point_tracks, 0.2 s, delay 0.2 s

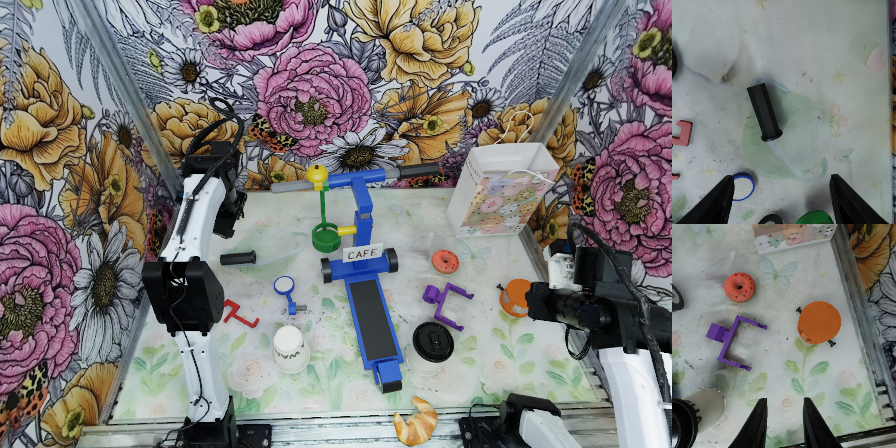R 406 148 686, 8 8 99, 99 12 -9, 26. L -273 -2 872, -18 42 89, 20 -87 45, 70. Camera 860, 0 -64 -77
0: (574.1, 307.6, 0.567)
1: (525.4, 296.1, 0.688)
2: (549.4, 299.1, 0.684)
10: (223.7, 200.7, 0.765)
11: (235.1, 208.2, 0.893)
12: (223.1, 238.9, 0.852)

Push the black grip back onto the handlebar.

0: (574.1, 307.6, 0.567)
1: (525.3, 296.1, 0.688)
2: (549.5, 299.2, 0.684)
10: (220.6, 212.2, 0.819)
11: (234.6, 224.8, 0.944)
12: (227.2, 253.0, 0.893)
